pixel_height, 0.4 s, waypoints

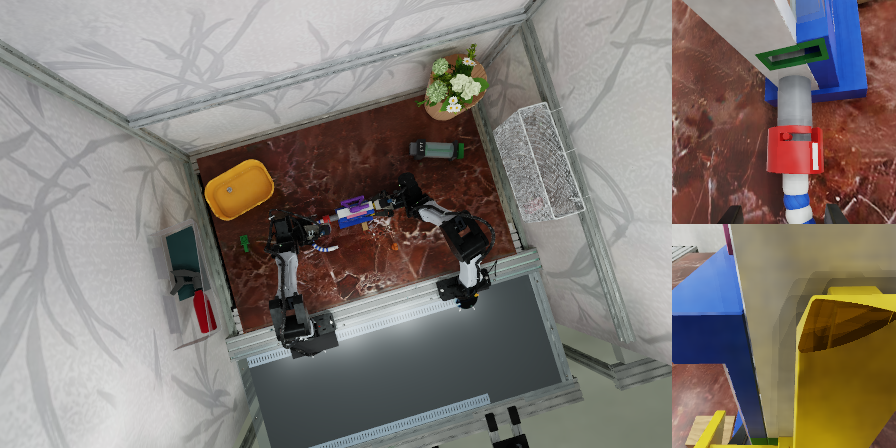R 116 1326 120, -93 24 -27, -27 0 96, 41. L -76 1320 72, 55 71 43, 26 34 -90, 42. Camera 1378, 0 100 5, 100 0 0

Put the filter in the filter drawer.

R368210052500500500489 L292218140487451488495
